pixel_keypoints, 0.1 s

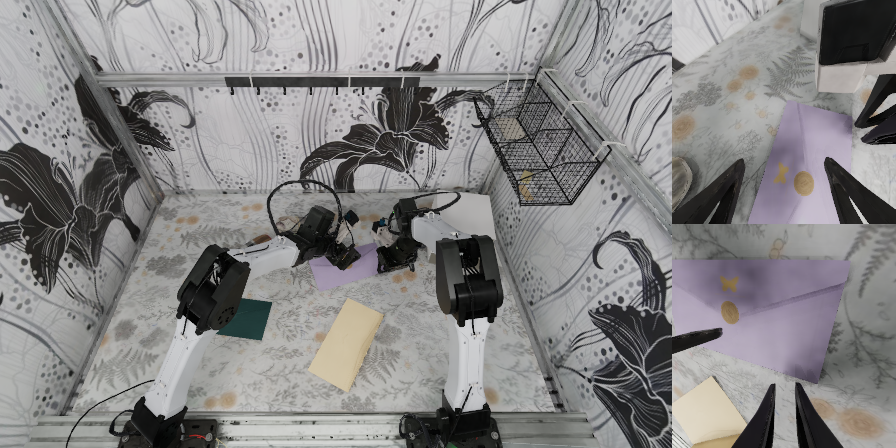R 138 129 994, -34 56 76, 86 -14 49, 22. L 35 69 1021, 61 10 79, 59 60 -54, 80. Camera 878, 0 -64 -77

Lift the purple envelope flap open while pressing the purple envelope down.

R568525500542553508550549504 L486532504523554502501519506
